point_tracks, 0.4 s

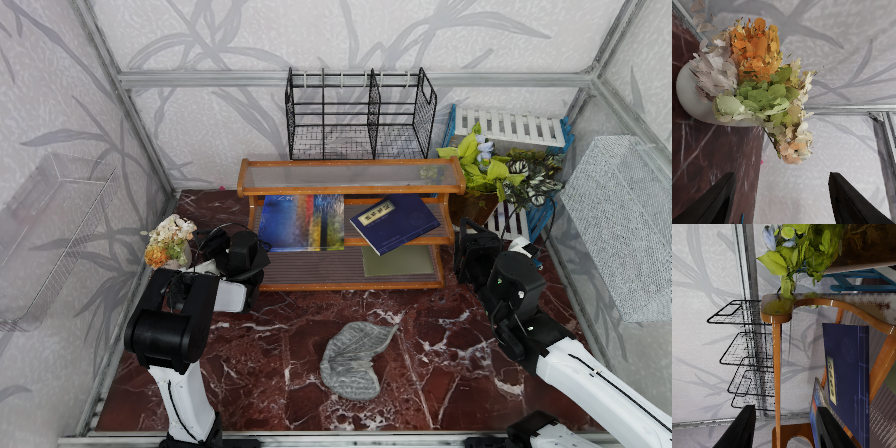R 252 15 759, -12 -69 71, 2 72 70, 44. L -327 52 937, -78 -36 52, -6 -77 -63, 70. Camera 885, 0 -64 -77
0: (487.9, 279.5, 0.674)
1: (466.9, 219.7, 0.737)
2: (460.0, 242.4, 0.781)
10: (233.6, 265.5, 0.876)
11: (196.9, 231.1, 0.909)
12: (207.3, 258.2, 0.966)

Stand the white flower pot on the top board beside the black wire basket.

0: (487.9, 279.5, 0.674)
1: (466.9, 219.6, 0.737)
2: (460.0, 242.5, 0.782)
10: (234.1, 266.9, 0.871)
11: (196.3, 231.7, 0.901)
12: (208.5, 257.4, 0.963)
